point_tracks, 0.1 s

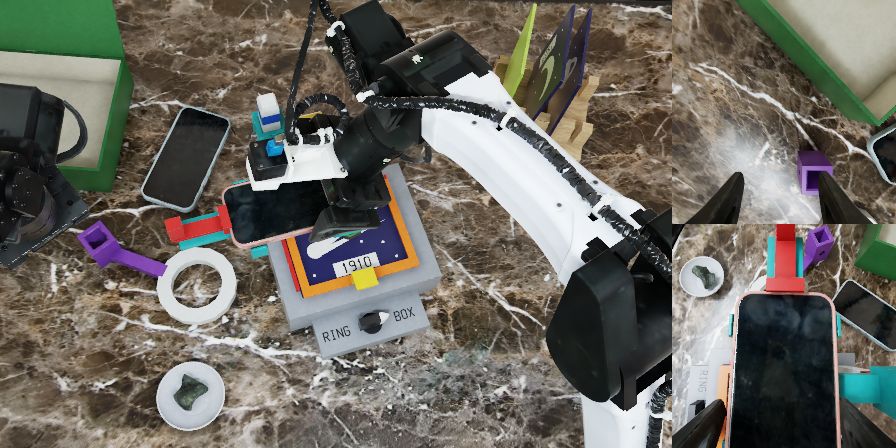R -33 -28 776, -57 45 69, -30 -89 34, 83. L -337 -1 804, -27 12 95, 75 -60 29, 55. Camera 850, 4 -40 -92
0: (372.7, 140.3, 0.694)
1: (319.8, 240.8, 0.759)
2: (293.4, 158.1, 0.794)
10: (23.1, 208.3, 0.690)
11: (67.1, 203.7, 0.815)
12: (9.8, 243.3, 0.793)

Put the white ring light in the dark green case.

0: (372.4, 138.6, 0.693)
1: (319.0, 239.6, 0.758)
2: (293.5, 156.5, 0.794)
10: (23.0, 208.4, 0.690)
11: (67.0, 203.9, 0.815)
12: (9.8, 243.4, 0.793)
